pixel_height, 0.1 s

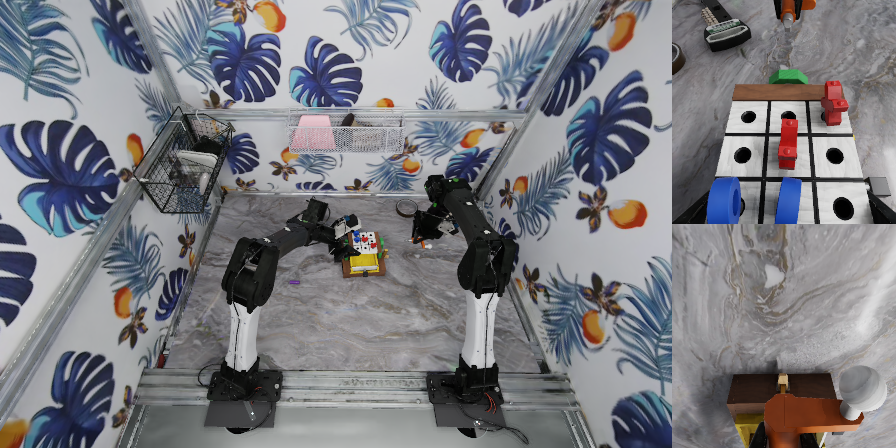R 277 780 568, -27 96 -2, 6 0 -100, 17. L 67 787 553, 86 50 6, 8 0 -100, 79. Camera 907, 0 78 63, 100 0 0

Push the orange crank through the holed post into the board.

R416239127500500500486 L355244116500500500487
